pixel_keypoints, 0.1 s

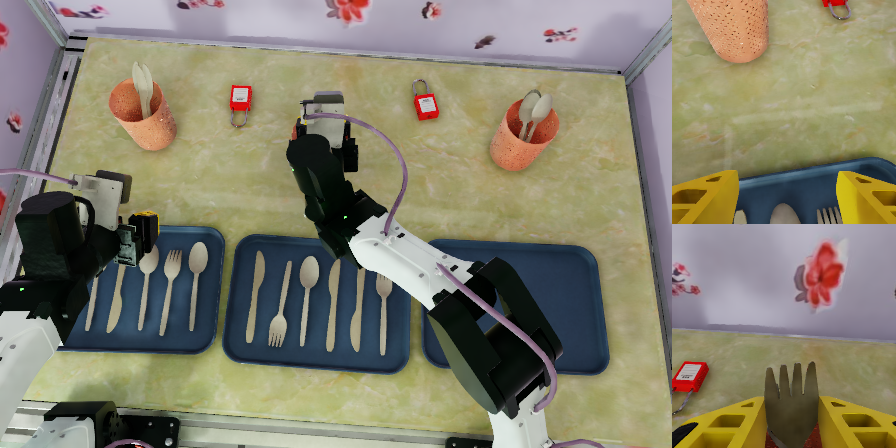R -20 -167 828, -3 -80 60, 100 -3 1, 26. L -318 -15 807, 14 -45 88, 98 18 -6, 50. Camera 879, 1 -34 -94

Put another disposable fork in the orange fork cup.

R486437519478353516490352515 L254544500319492500274480500
